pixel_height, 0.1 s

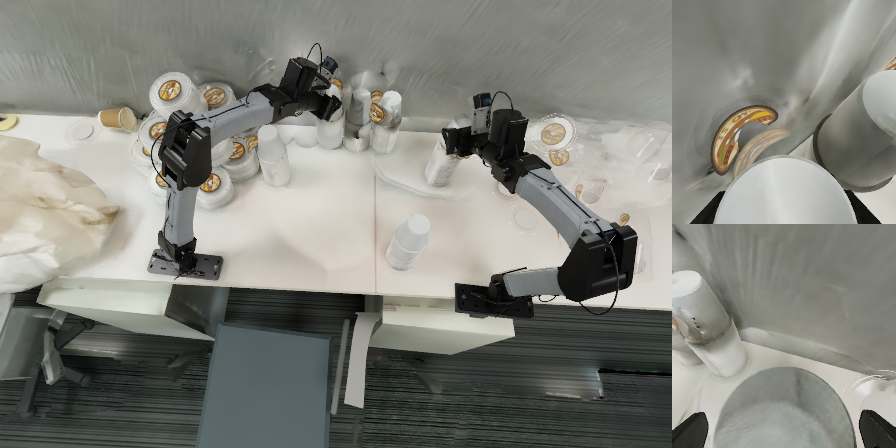R 346 749 627, -23 48 85, 97 0 26, 92. L 0 791 765, 54 58 61, 75 0 -66, 66. Camera 984, 2 91 42, 100 -2 0

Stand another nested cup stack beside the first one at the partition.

R461129235500500500501 L331101183498501501474
